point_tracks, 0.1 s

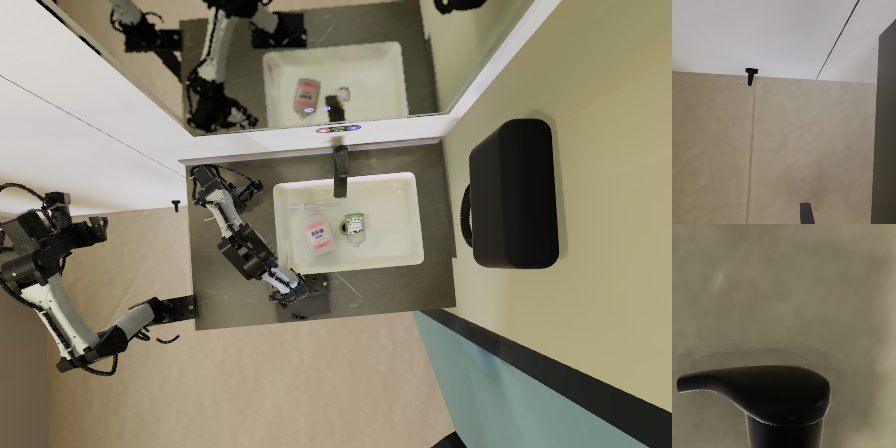R -336 -69 1301, 3 6 100, 51 86 -7, 29. L -668 0 1015, -8 -38 92, 99 -16 2, 94. Camera 1445, 0 -10 -100
0: (226.7, 199.2, 1.182)
1: (234.5, 197.6, 1.303)
2: (241.5, 210.0, 1.299)
10: (59.9, 243.1, 0.905)
11: (107.5, 220.6, 1.017)
12: (64.7, 227.2, 1.014)

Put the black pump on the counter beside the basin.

0: (227.1, 199.7, 1.195)
1: (236.5, 198.6, 1.317)
2: (242.3, 209.2, 1.313)
10: (59.9, 243.2, 0.905)
11: (107.5, 220.6, 1.017)
12: (64.7, 227.2, 1.014)
